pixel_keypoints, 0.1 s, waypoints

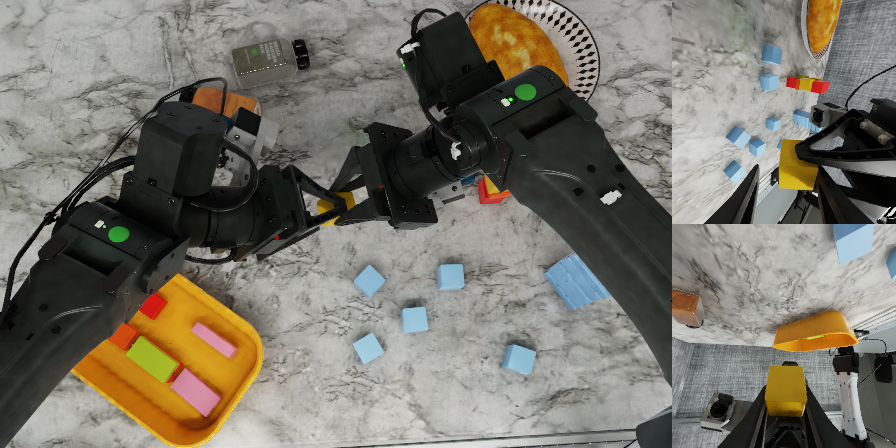R 7 -20 605, -69 34 64, 23 94 -25, 28. L -15 -10 606, 79 -2 61, 56 -37 -74, 49. Camera 749, 0 -25 -97

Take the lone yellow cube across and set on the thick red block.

R602406497509461490513487502 L343510470472482464438518475
